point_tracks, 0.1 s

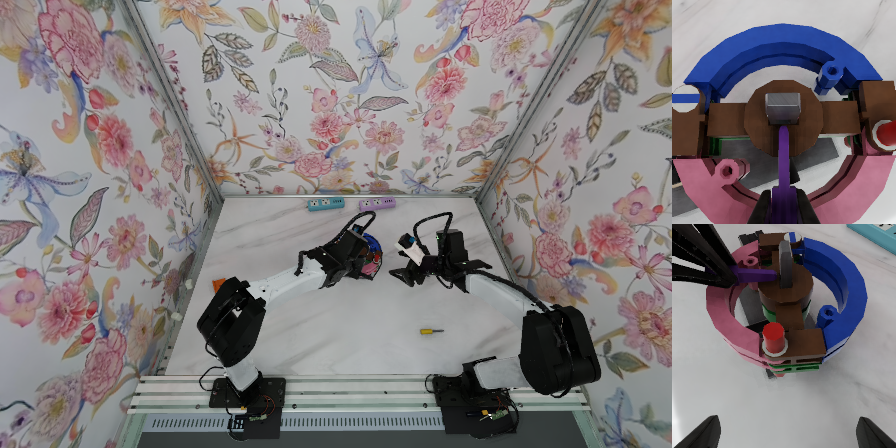R 194 123 878, -71 4 70, 50 -67 55, 77. L 50 115 890, 27 3 96, 91 33 -27, 12. Camera 892, 0 -63 -77
0: (434.4, 265.4, 0.793)
1: (391.8, 275.0, 0.851)
2: (403.5, 251.9, 0.904)
10: (342.3, 264.4, 0.775)
11: (356.5, 262.0, 0.886)
12: (347.2, 258.4, 0.894)

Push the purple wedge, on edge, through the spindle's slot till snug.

0: (434.4, 265.3, 0.793)
1: (391.8, 275.1, 0.851)
2: (403.6, 251.8, 0.904)
10: (342.3, 264.1, 0.776)
11: (354.7, 261.1, 0.889)
12: (348.9, 258.9, 0.894)
